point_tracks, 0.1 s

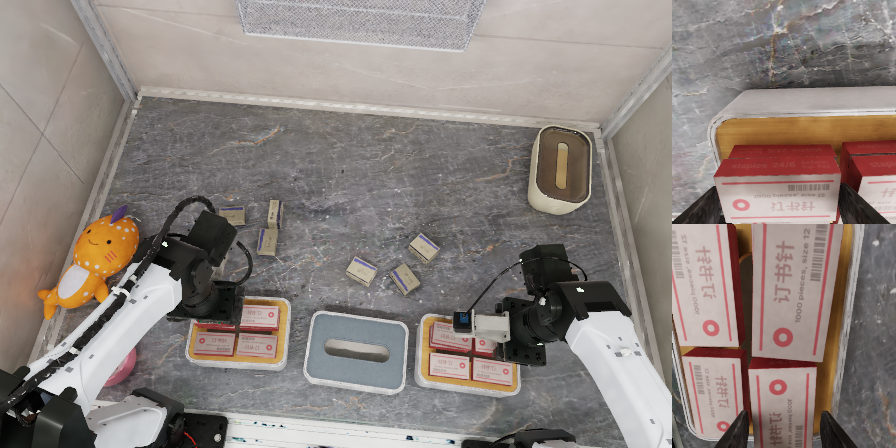R 281 203 821, -17 42 89, 13 -88 45, 47. L -215 157 837, -3 44 90, 100 6 0, 74. Camera 917, 2 -45 -89
0: (536.6, 325.0, 0.715)
1: (499.0, 360.7, 0.806)
2: (498.3, 322.3, 0.836)
10: (198.5, 291.6, 0.729)
11: (240.7, 314.9, 0.837)
12: (187.6, 311.6, 0.836)

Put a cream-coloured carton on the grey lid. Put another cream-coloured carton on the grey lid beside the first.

0: (540.1, 323.5, 0.705)
1: (501.7, 359.9, 0.796)
2: (500.8, 321.2, 0.826)
10: (196.4, 290.3, 0.718)
11: (238.7, 313.9, 0.826)
12: (185.3, 310.3, 0.825)
